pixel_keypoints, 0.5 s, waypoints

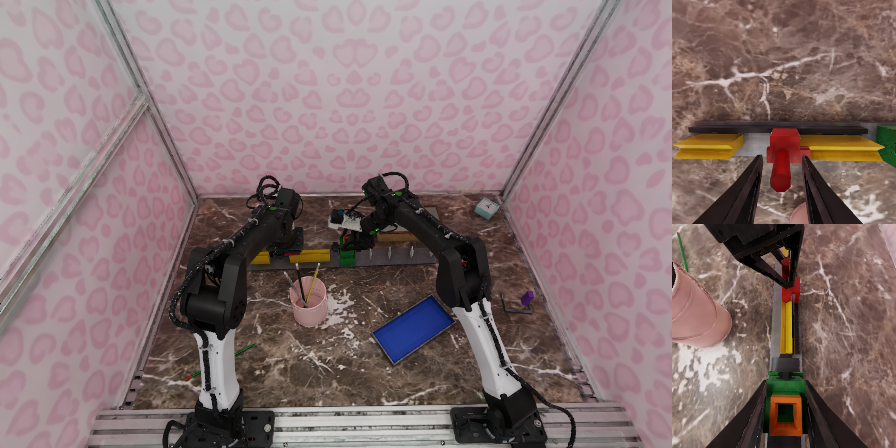R 27 56 976, -66 49 56, -3 -77 64, 38. L -142 69 982, 0 33 94, 100 -4 2, 42. Camera 883, -1 -63 -77

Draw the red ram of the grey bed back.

R538499503509538507508520498 L445518501458535501443535501
